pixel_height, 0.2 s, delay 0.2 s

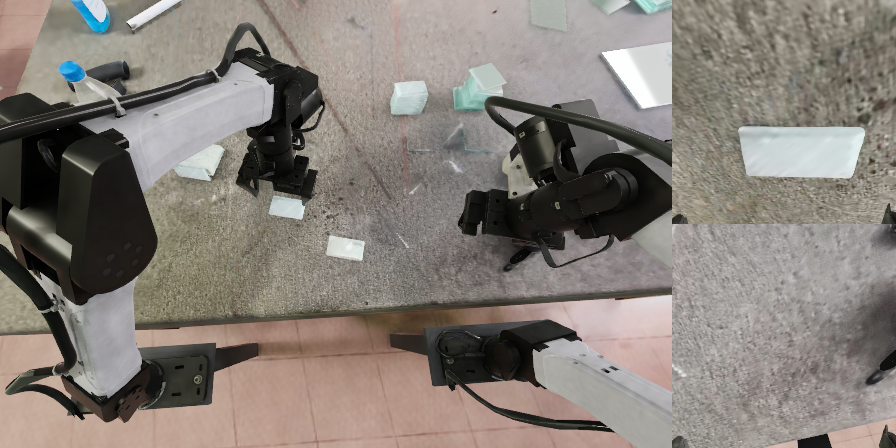R 272 443 163, 6 98 20, 98 -3 -18, 91. L -94 519 251, -5 99 -16, 98 2 -17, 90. Camera 574, 3 94 35, 100 -3 0

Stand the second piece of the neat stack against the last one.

R503232133500498503501 L283198046493500500501
